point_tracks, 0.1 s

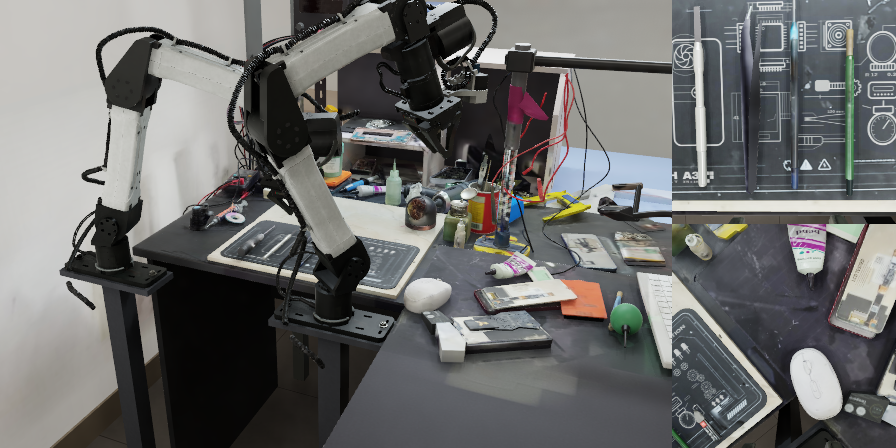R 174 -126 1119, 34 77 54, 46 36 -81, 28. L -68 -25 1271, 13 69 72, 92 18 -35, 35. Camera 619, 0 -91 -41
0: (421.2, 84.4, 1.055)
1: (432.1, 144.4, 1.139)
2: (449.2, 152.1, 1.100)
10: (288.3, 162.9, 1.185)
11: (313.2, 213.1, 1.262)
12: (287.1, 208.0, 1.281)

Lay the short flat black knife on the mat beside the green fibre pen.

0: (421.2, 84.5, 1.055)
1: (432.0, 144.5, 1.139)
2: (449.4, 152.3, 1.100)
10: (281.6, 156.0, 1.185)
11: (308.1, 204.5, 1.265)
12: (281.6, 199.5, 1.284)
